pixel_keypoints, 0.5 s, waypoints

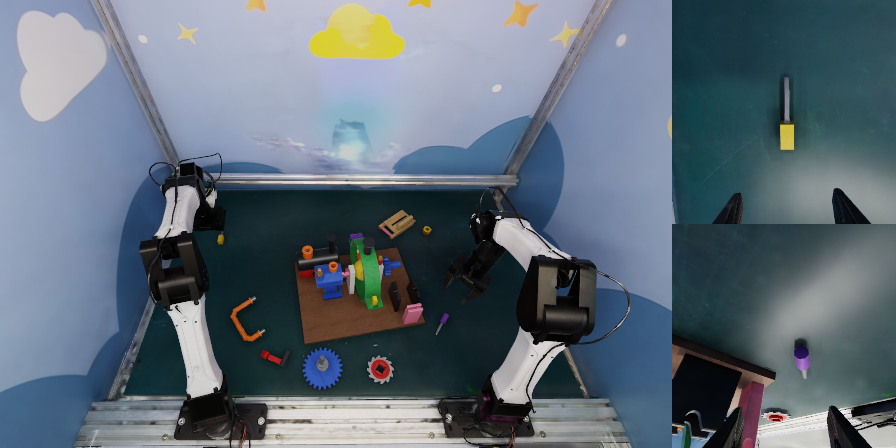R 323 186 881, -31 76 57, 70 59 -40, 54. L -380 13 1003, -6 41 91, 100 -1 7, 57. Camera 879, 2 -64 -77

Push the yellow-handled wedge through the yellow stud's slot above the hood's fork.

R643565498606599493633628487 L365484506389510504368510506
